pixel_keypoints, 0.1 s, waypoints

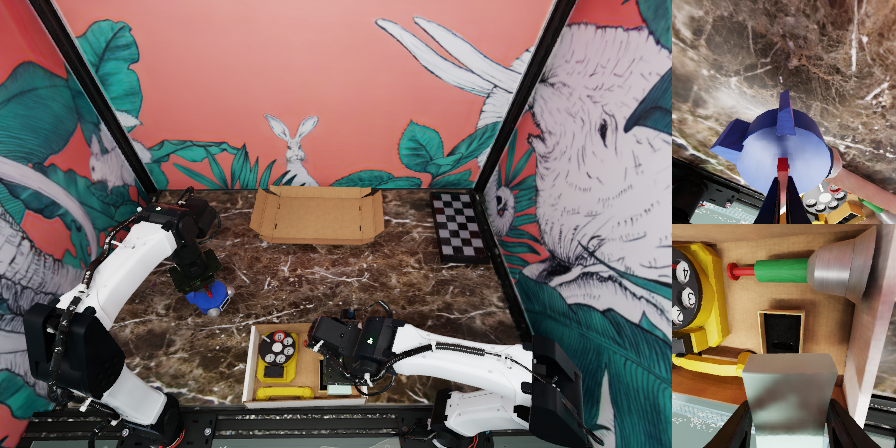R 9 321 735, -22 53 82, 98 11 19, 49. L -305 152 803, -1 64 77, 82 -43 37, 7. Camera 870, 0 -64 -77

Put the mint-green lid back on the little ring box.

R517706498485716500511718502 L356553501376593499368599502
